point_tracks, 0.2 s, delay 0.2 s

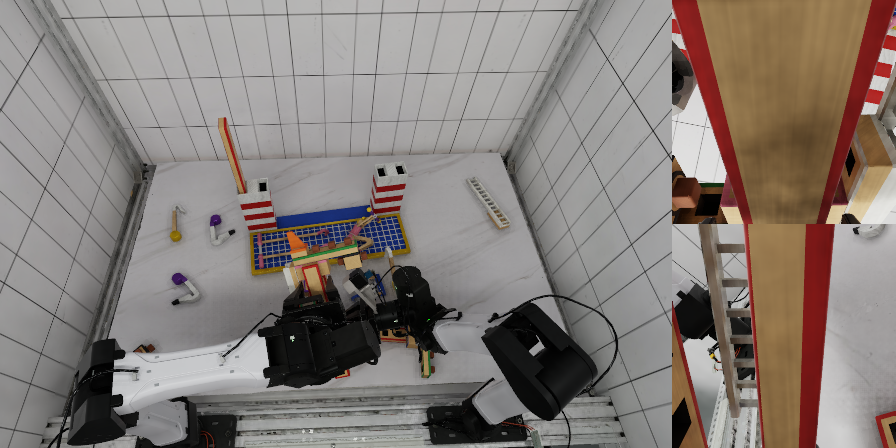R 0 219 843, -97 23 12, 4 -29 96, 15. L -40 119 749, -4 -54 84, -97 24 10, 52. Camera 933, 0 -55 -83
0: (391.1, 314.8, 0.829)
1: (335.6, 331.0, 0.826)
2: (336.3, 322.1, 0.860)
10: (315.1, 336.0, 0.649)
11: (296.9, 290.8, 0.753)
12: (333.6, 282.4, 0.746)

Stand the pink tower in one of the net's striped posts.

0: (391.2, 314.7, 0.826)
1: (335.6, 328.8, 0.830)
2: (336.0, 323.6, 0.849)
10: (314.9, 350.8, 0.625)
11: (296.1, 302.4, 0.730)
12: (334.6, 294.0, 0.722)
